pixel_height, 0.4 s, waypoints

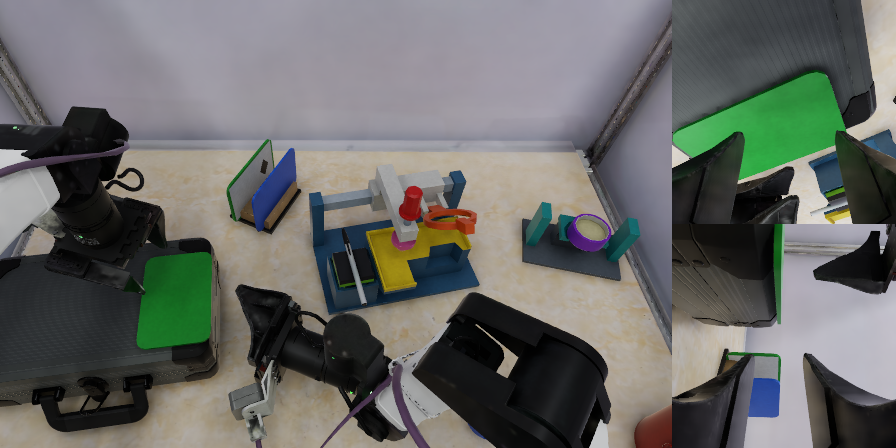R -121 611 320, -93 4 37, -4 -100 0, 35. L -260 566 356, -11 98 16, 23 -14 96, 68. Camera 719, 1 79 61, 100 -2 0

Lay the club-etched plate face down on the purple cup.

R245303108500500500501 L116290154484455512502
